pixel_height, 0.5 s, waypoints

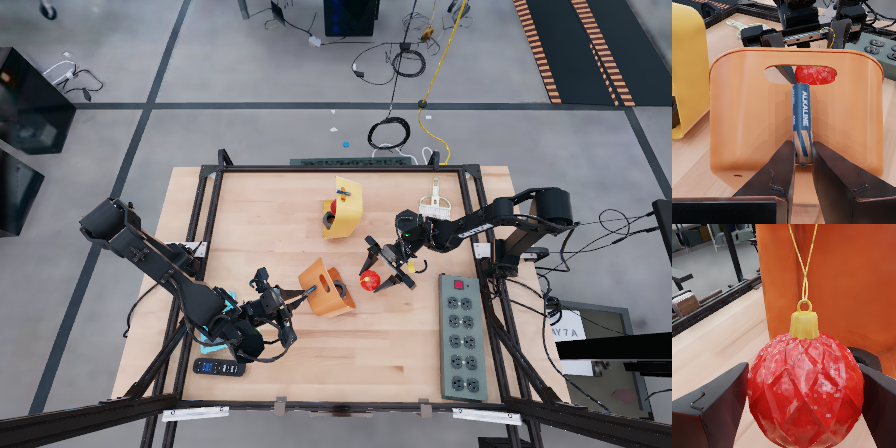R 82 818 197, -73 31 -60, -59 14 79, 57. L -91 739 141, 79 45 42, 47 -1 -88, 9. Camera 924, -1 91 41, 100 1 0

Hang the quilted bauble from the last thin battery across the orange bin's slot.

R348278096494496519459 L302296186500500500491
